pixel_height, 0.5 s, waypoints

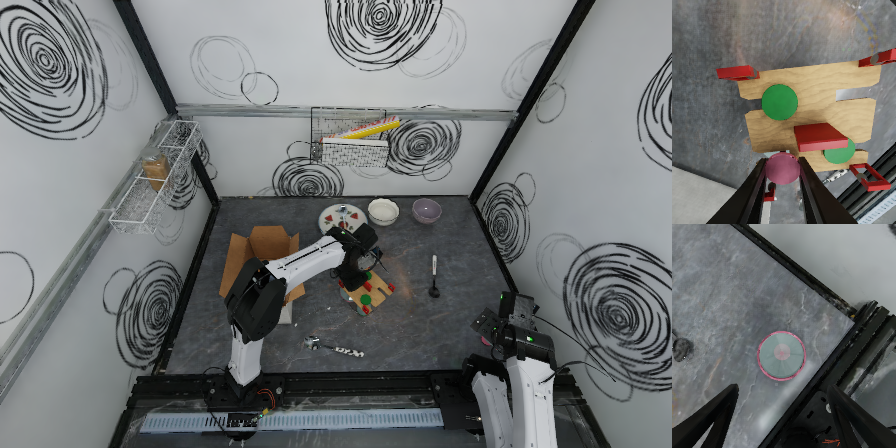R 462 771 254, 39 86 33, 65 0 -76, 90. L 66 779 413, 16 98 10, 57 -1 -82, 34. Camera 884, 2 77 64, 100 -2 0

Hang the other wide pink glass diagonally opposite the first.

R496333061500500500501 L353283103501499499489
